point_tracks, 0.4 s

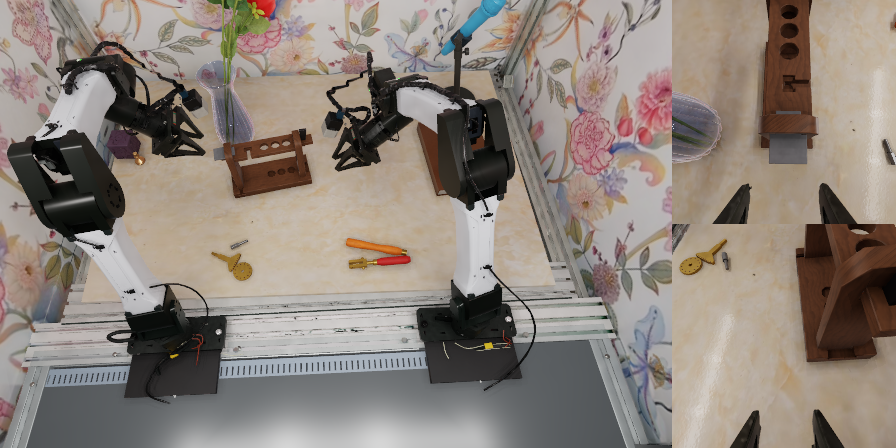R 7 -148 901, -73 48 49, -18 -83 53, 32. L -303 -178 845, 63 24 74, 22 86 -47, 47. Camera 829, -1 -47 -88
0: (379.0, 130.2, 0.841)
1: (341.1, 169.2, 0.887)
2: (337.0, 152.7, 0.915)
10: (143.3, 119.0, 0.757)
11: (198.9, 154.7, 0.829)
12: (197.3, 131.7, 0.861)

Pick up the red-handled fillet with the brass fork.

0: (382.8, 146.0, 0.794)
1: (351.3, 188.4, 0.862)
2: (347.9, 169.6, 0.889)
10: (143.4, 119.4, 0.755)
11: (199.1, 155.6, 0.826)
12: (197.6, 132.3, 0.859)
